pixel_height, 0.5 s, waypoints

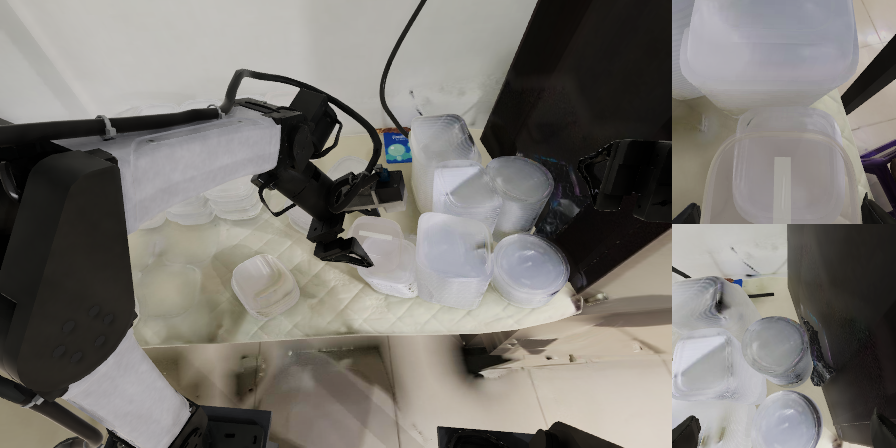R 306 271 254, 4 58 81, 100 2 -6, 92. L 41 448 286, 67 73 -16, -21 -2 -98, 85. Camera 568, -2 82 57, 100 2 0

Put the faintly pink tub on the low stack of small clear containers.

R635167297 L385245107500500500496
